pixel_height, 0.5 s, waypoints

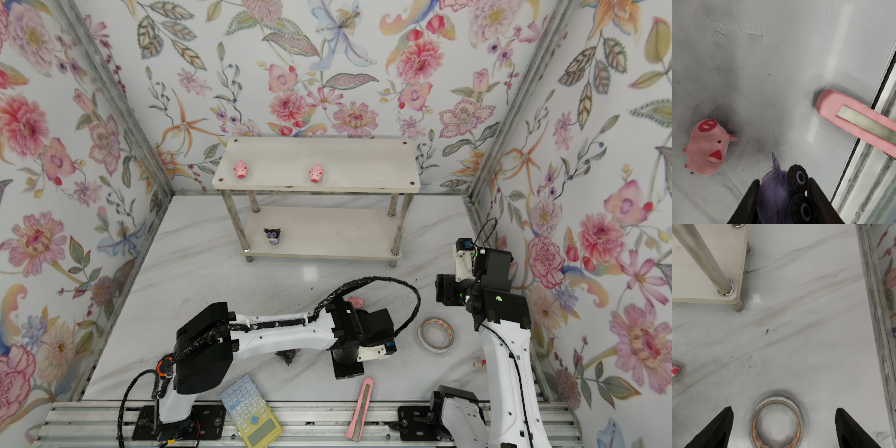R 285 692 389, 1 78 63, 100 0 -1, 71. L 28 825 242, 6 100 -2, 16 -3 -99, 34. Camera 876, 0 77 64, 100 0 0

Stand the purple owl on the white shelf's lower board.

R453284184500499500501 L346363066500500498495
